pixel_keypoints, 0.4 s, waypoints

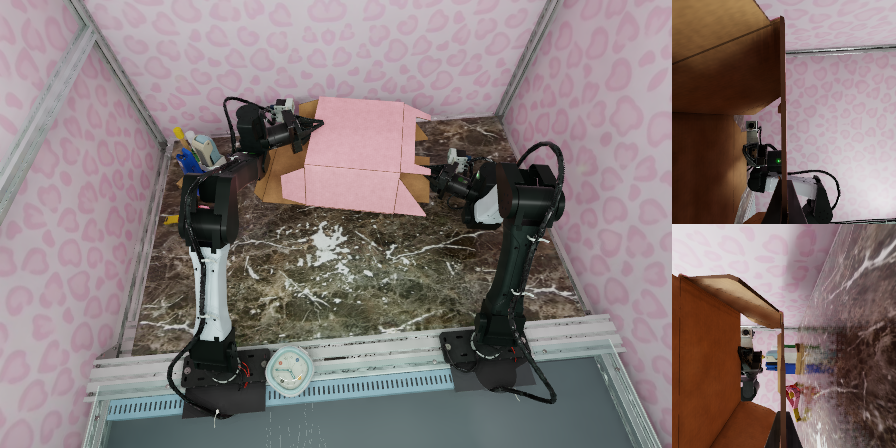R 237 -152 990, -85 -45 29, 4 49 87, 2. L -43 -263 930, 94 -32 15, -3 -49 -87, 2. Camera 869, -3 -52 -85

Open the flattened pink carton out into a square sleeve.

R624457474581433471580438464 L440360518481335521482342513
